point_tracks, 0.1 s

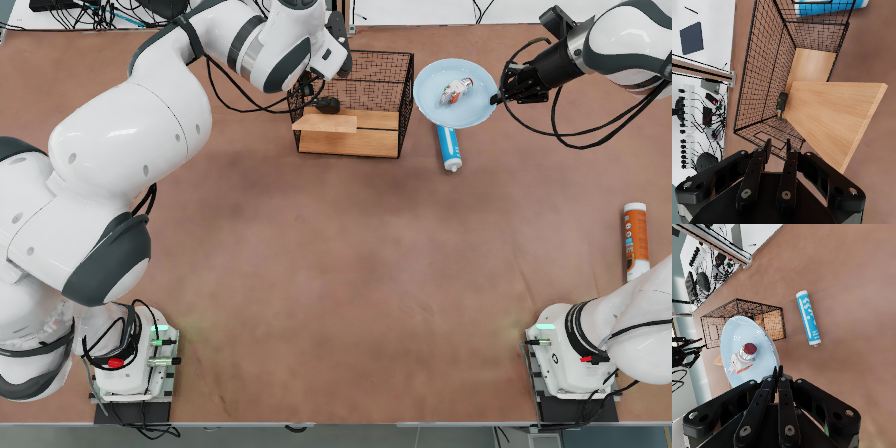R 347 -269 868, -51 22 83, 84 35 42, 4. L -77 -336 938, -5 3 100, 19 98 -2, 28. Camera 1038, -1 -35 -94
0: (549.4, 70.0, 0.768)
1: (492.8, 97.0, 0.863)
2: (500.3, 102.4, 0.873)
10: (301.2, 57.2, 0.818)
11: (305.0, 90.2, 0.937)
12: (301.1, 70.1, 0.938)

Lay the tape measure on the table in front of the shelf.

0: (550.8, 66.0, 0.760)
1: (493.7, 93.7, 0.855)
2: (499.9, 98.0, 0.864)
10: (315.7, 53.9, 0.833)
11: (315.3, 86.7, 0.952)
12: (315.6, 66.6, 0.953)
